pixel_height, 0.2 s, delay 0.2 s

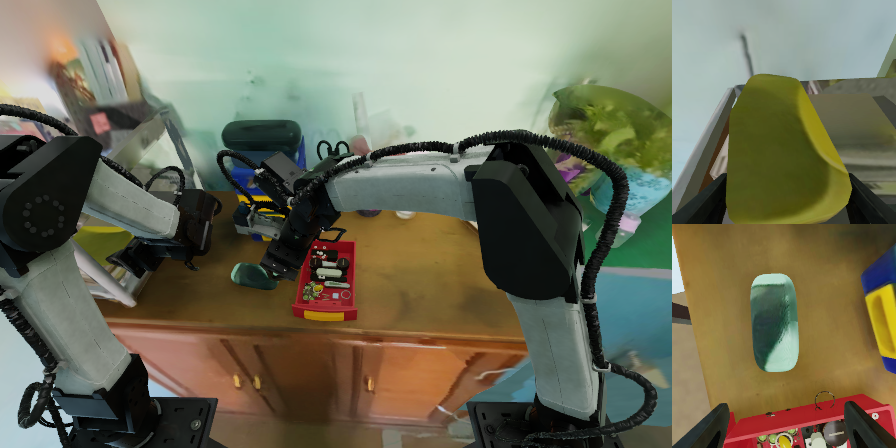R -114 475 362, -42 90 12, 26 -1 97, 81. L -451 476 406, -96 21 16, 16 0 99, 82. Camera 564, -1 72 70, 100 1 0

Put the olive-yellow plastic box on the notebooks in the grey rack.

R274264074499496503499 L122244090499497503460
